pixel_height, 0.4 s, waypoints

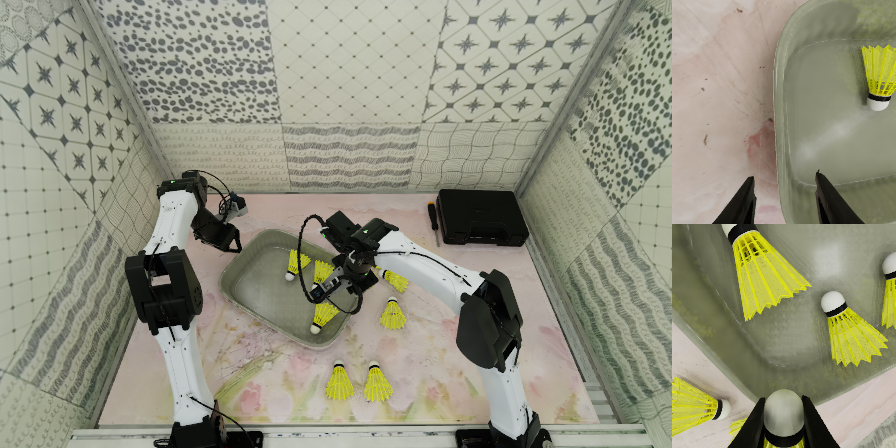R 30 769 442, -13 97 18, -57 -22 79, 25. L -283 774 557, 30 95 11, 84 -21 -50, 42. Camera 878, 0 77 64, 100 0 0

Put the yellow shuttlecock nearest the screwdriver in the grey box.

R299306083504449502489 L232247104500500500501
